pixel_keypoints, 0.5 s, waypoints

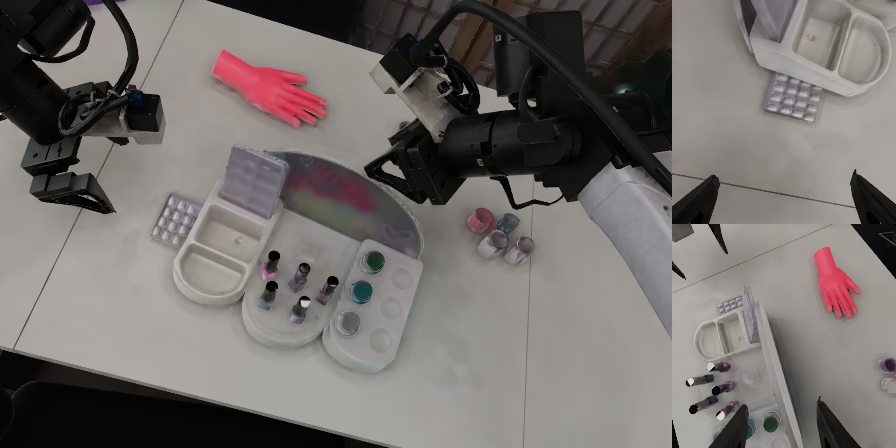R 55 -72 634, -67 -1 74, 58 -63 52, 46. L -259 -62 694, 33 49 81, -1 86 -52, 92. Camera 711, 21 -46 -86

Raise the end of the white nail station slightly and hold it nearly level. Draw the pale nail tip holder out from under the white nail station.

R616363524506414507529355503 L234331537287496523322382520
